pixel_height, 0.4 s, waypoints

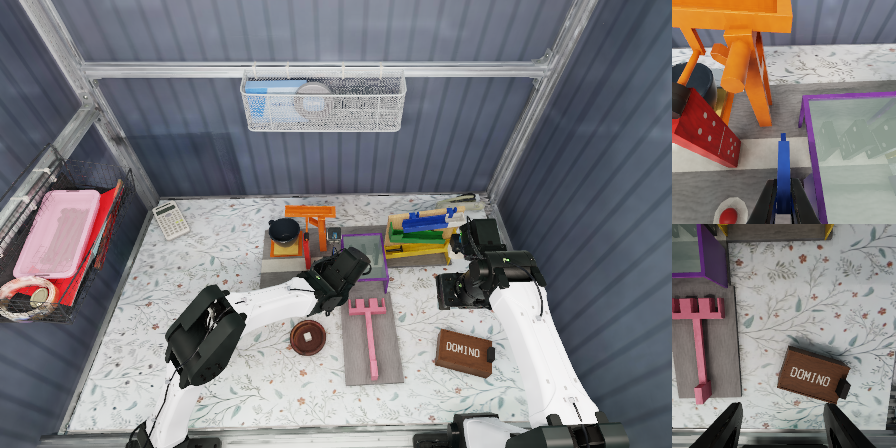R 248 707 372, -1 95 31, 100 0 2, 56. L -12 812 537, -4 56 83, 100 4 2, 8. Camera 925, -1 78 63, 100 1 0

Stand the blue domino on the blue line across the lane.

R455297218500500500501 L333251129509497497492
